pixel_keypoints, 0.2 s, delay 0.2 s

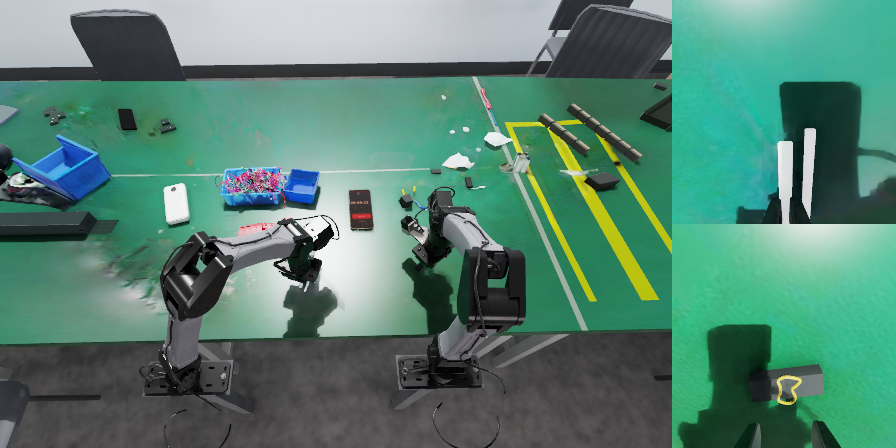R 258 99 1040, 0 45 89, 78 -56 29, 32. L -92 153 1040, 1 51 86, 95 27 -17, 6. Camera 989, 0 -52 -85

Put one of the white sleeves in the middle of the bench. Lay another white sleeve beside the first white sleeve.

R601526500583561499598543501 L463555502477586499457577504
